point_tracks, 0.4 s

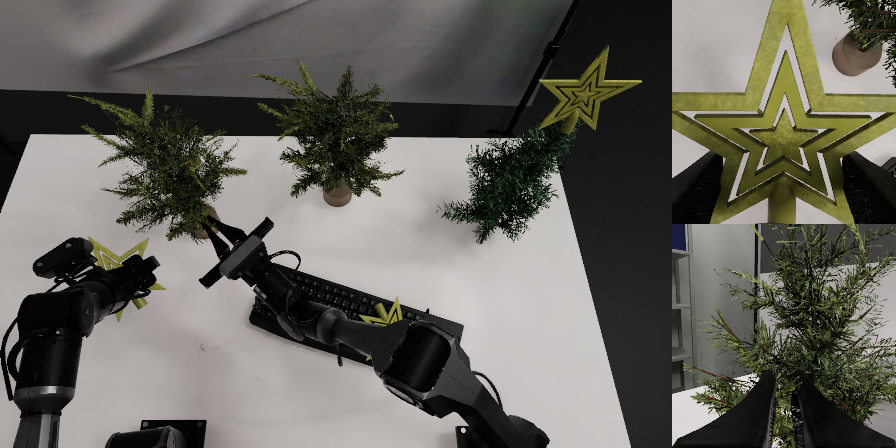R -226 3 813, -73 -67 13, 67 -67 33, 10. L -357 103 762, -14 -1 99, 81 -57 11, 68. Camera 978, 1 -45 -89
0: (257.8, 271.2, 0.797)
1: (204.1, 231.5, 0.808)
2: (216.7, 220.3, 0.818)
10: (97.0, 297.0, 0.643)
11: (146.8, 269.6, 0.767)
12: (101.8, 300.1, 0.757)

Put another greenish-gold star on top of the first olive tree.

0: (257.9, 271.1, 0.797)
1: (206.3, 229.5, 0.810)
2: (214.7, 222.1, 0.816)
10: (87.6, 274.6, 0.576)
11: (131.8, 237.9, 0.691)
12: (102.1, 249.5, 0.689)
